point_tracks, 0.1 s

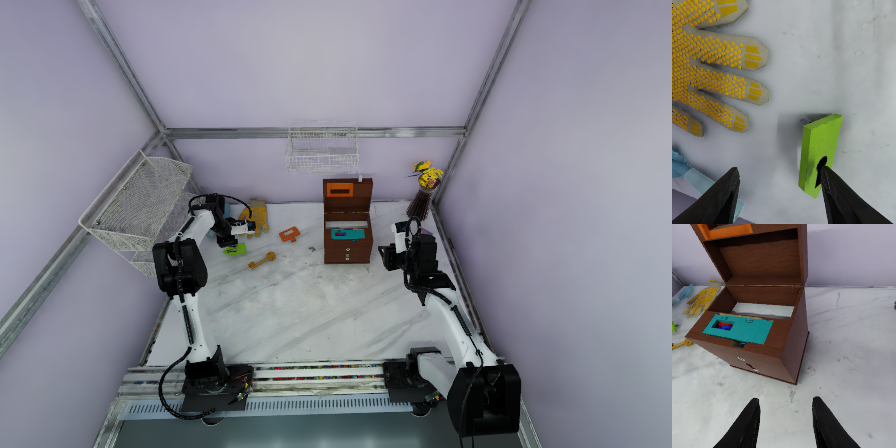R 170 81 827, -37 -28 88, 93 -13 35, 39. L -426 60 1029, 2 41 91, 25 88 -40, 61. Camera 904, 0 -63 -78
0: (409.5, 263.1, 0.721)
1: (379.1, 249.4, 0.816)
2: (394.2, 246.6, 0.837)
10: (221.2, 227.0, 0.919)
11: (234.8, 247.4, 1.012)
12: (233.2, 229.7, 1.045)

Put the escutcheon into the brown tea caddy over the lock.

0: (409.5, 263.2, 0.721)
1: (379.1, 249.5, 0.816)
2: (394.2, 246.6, 0.837)
10: (220.6, 230.4, 0.939)
11: (231.0, 255.5, 1.009)
12: (231.4, 239.3, 1.058)
